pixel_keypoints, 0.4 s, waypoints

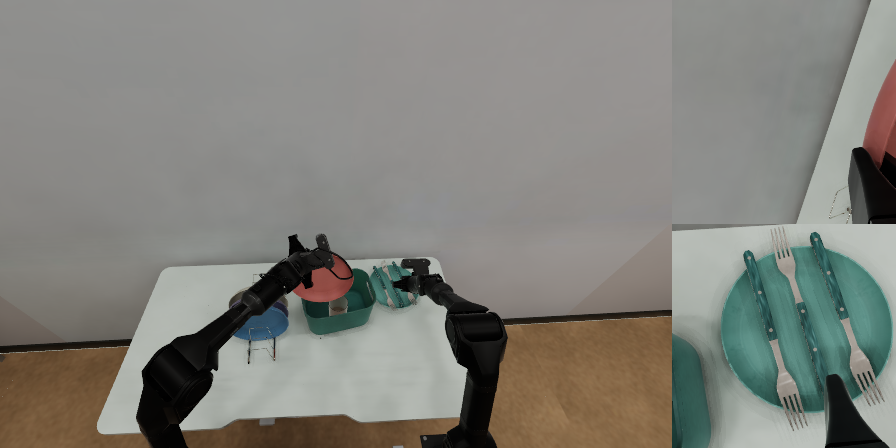R 253 208 1063, -3 19 98, 100 0 3, 31. L -81 90 875, 14 -12 98, 30 95 7, 3. Camera 1056, 2 -70 -72

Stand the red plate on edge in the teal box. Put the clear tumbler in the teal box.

R582589500566589500577589500 L501559545494539536494533534
